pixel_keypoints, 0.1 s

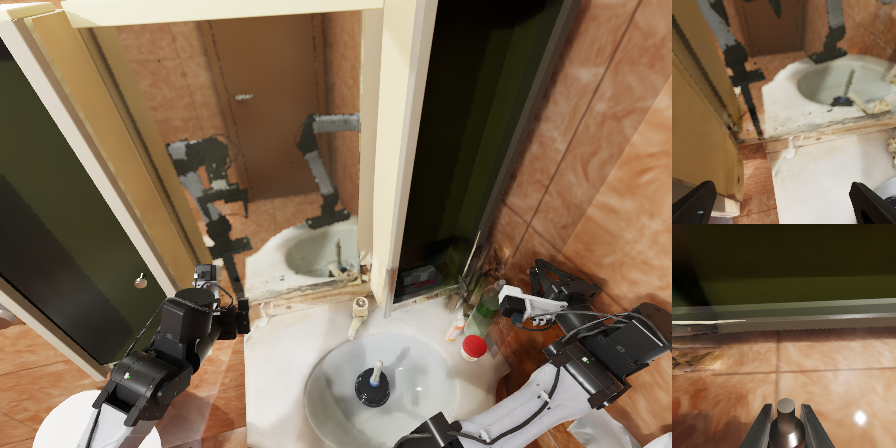R 388 86 585, -11 -66 74, 0 -75 -67, 20. L -240 168 652, -3 -21 98, 100 -2 2, 92. Camera 895, -1 -71 -71

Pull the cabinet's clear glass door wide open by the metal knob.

R752651506707572498713560513 L366665500
